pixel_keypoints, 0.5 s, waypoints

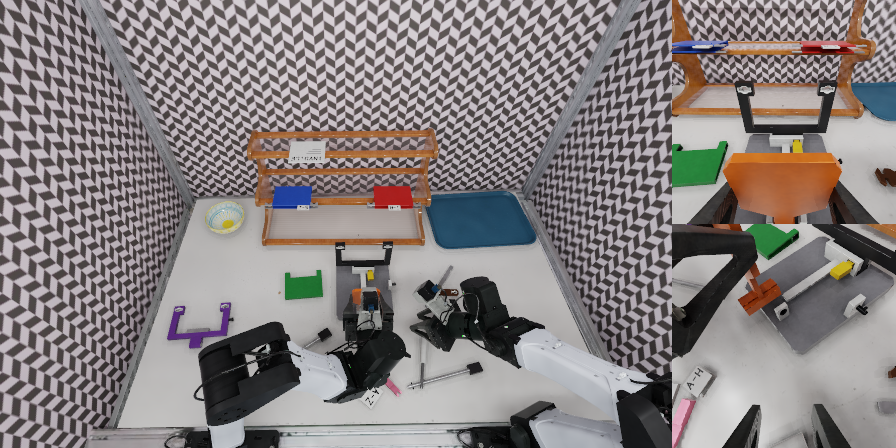R 197 236 836, -65 15 75, 58 -53 62, 38. L 70 178 823, -1 -66 75, 100 -2 -1, 64. Camera 875, -2 -63 -77

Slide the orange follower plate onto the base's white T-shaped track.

R628651500576662497588632503 L534685507539614507521615506
